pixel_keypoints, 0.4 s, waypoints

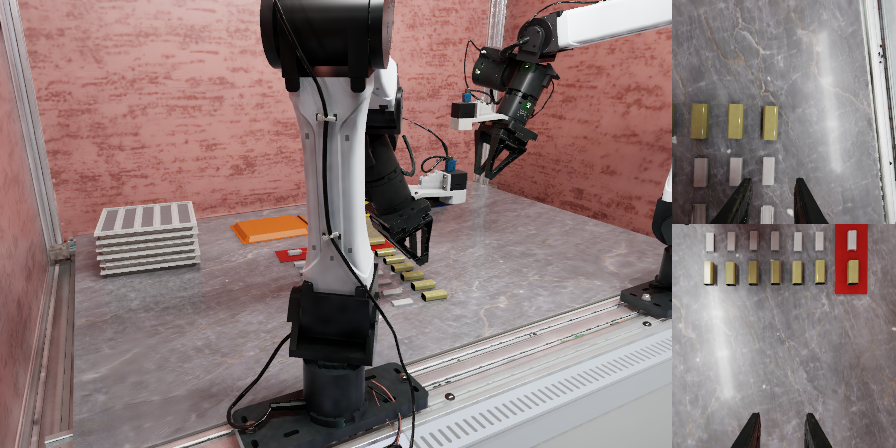R 273 -98 874, -40 90 17, -30 -30 90, 31. L 119 45 719, 41 82 40, 32 29 -90, 31. Camera 360, 0 -95 -32

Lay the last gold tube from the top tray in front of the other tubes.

R679327500658425497640415503 L549437497587549496570530501
